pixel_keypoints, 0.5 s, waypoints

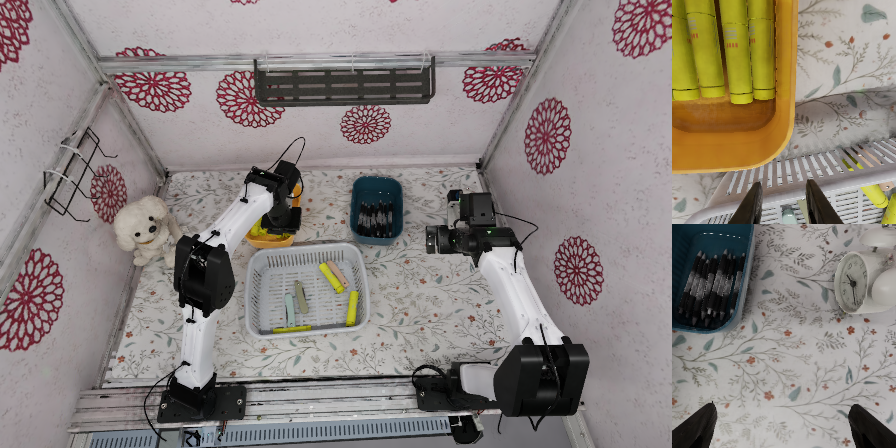R 283 35 888, -3 -1 100, 100 -4 3, 91. L -138 21 990, 6 45 89, 99 4 -9, 31. Camera 951, 1 -55 -83

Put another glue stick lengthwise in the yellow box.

R629524500587522500632519500 L484553394505577400489577406
